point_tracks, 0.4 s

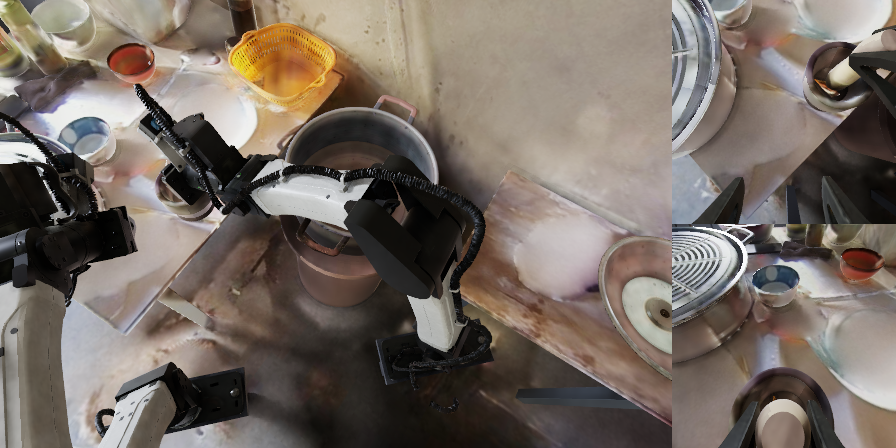R -296 -105 670, -75 -21 63, 53 -76 38, 33. L -353 8 574, -17 -15 97, 97 -20 14, 55. Camera 727, 5 -42 -91
0: (209.4, 174.3, 0.595)
1: (164.0, 176.8, 0.660)
2: (184.3, 156.4, 0.680)
10: (70.3, 244.9, 0.457)
11: (136.2, 224.3, 0.579)
12: (85.4, 233.8, 0.569)

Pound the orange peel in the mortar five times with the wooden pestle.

0: (229.6, 167.0, 0.529)
1: (184.0, 155.2, 0.598)
2: (193.2, 147.6, 0.606)
10: (70.3, 244.9, 0.457)
11: (136.3, 224.3, 0.579)
12: (85.3, 233.9, 0.569)
